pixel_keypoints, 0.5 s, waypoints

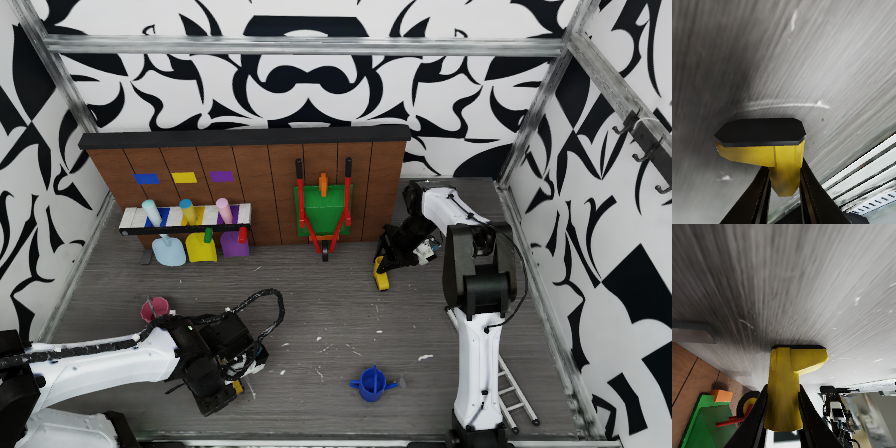R 106 98 980, -51 63 59, 21 76 -62, 28. L -233 344 814, 0 64 77, 56 64 -53, 28. Camera 870, 2 -63 -78

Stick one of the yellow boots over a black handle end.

R575502429545542439551563445 L362695433387738450378711445
